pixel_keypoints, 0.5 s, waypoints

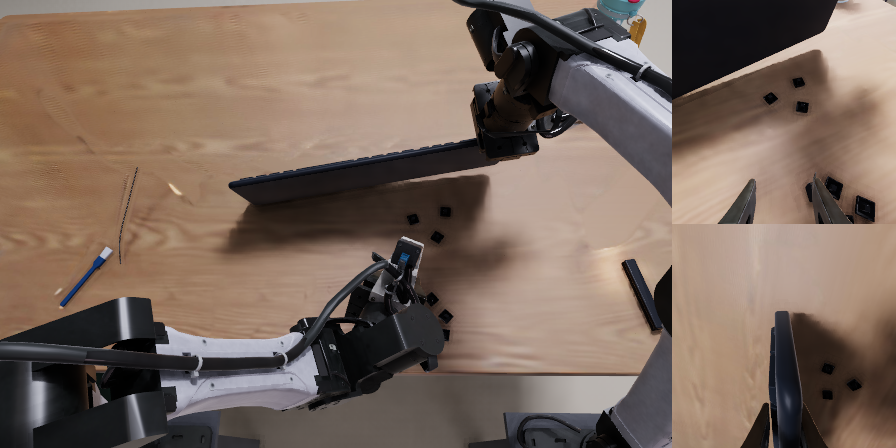R 221 -121 679, 9 16 98, 14 98 -17, 18. L 94 80 682, 37 -46 80, 91 35 -22, 38. Camera 720, -6 -44 -90

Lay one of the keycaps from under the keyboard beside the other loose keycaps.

R675325500650359499655391501 L564589598610551579581524582
